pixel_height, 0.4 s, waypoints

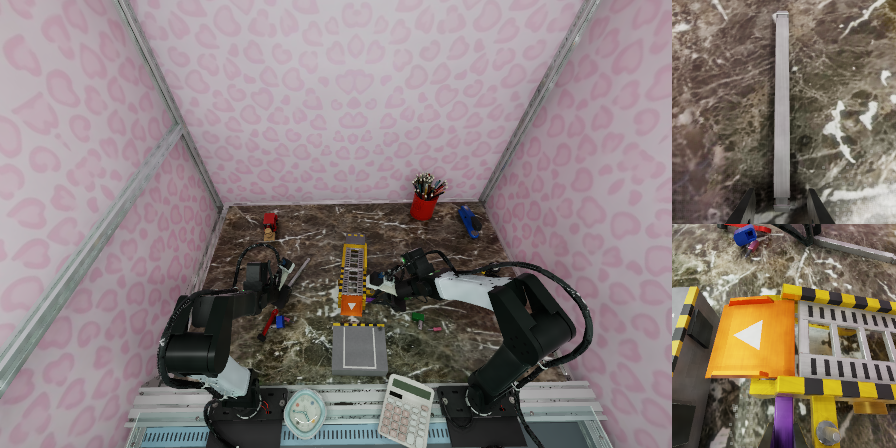R 108 816 389, -76 65 3, 6 2 100, 12. L -185 861 452, 31 77 55, 87 0 -49, 33. Camera 876, -1 76 65, 100 2 0

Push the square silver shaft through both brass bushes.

R375300059500500500498 L286288016501499500467
